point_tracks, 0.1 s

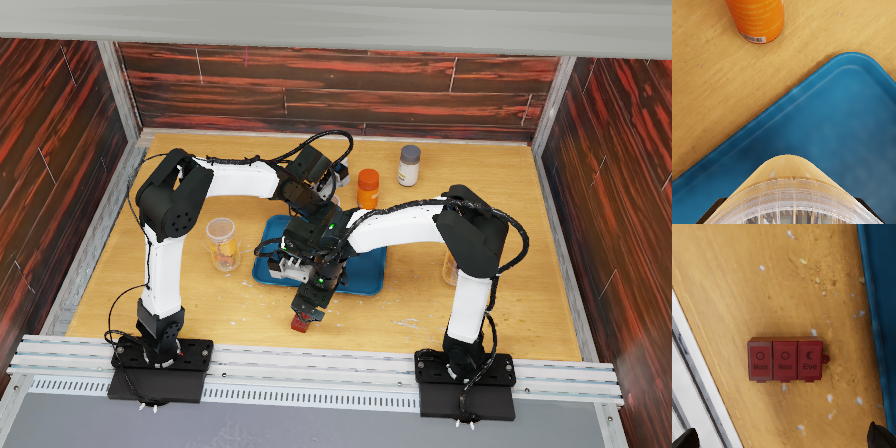R -49 162 1224, -24 59 77, 35 -69 64, 91. L -21 -19 1374, 40 28 87, 70 53 -49, 64. Camera 1093, 1 -68 -73
0: (325.8, 271.1, 1.132)
1: (302.4, 322.5, 1.188)
2: (322.5, 281.5, 1.260)
10: (304.3, 199.5, 1.270)
11: (339.5, 225.2, 1.354)
12: (314.9, 206.6, 1.395)

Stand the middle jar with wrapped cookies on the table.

0: (325.8, 271.1, 1.132)
1: (302.4, 322.6, 1.188)
2: (322.6, 281.4, 1.260)
10: (302.1, 188.8, 1.242)
11: (338.4, 214.1, 1.327)
12: (314.5, 196.4, 1.366)
